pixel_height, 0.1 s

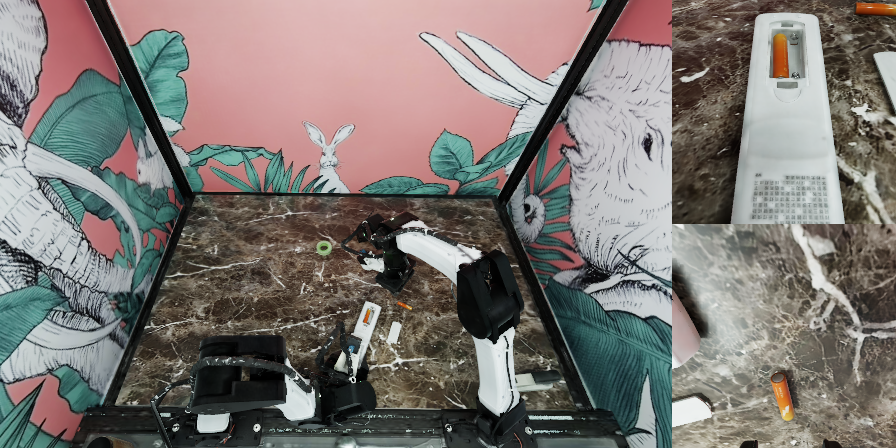R 176 817 453, 18 98 -5, 60 -7 80, 26. L 56 874 289, 34 50 80, 92 -2 -38, 48. Camera 889, 1 77 64, 100 -1 0

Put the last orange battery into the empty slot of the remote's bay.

R399291072490485500501 L354357015500501500485
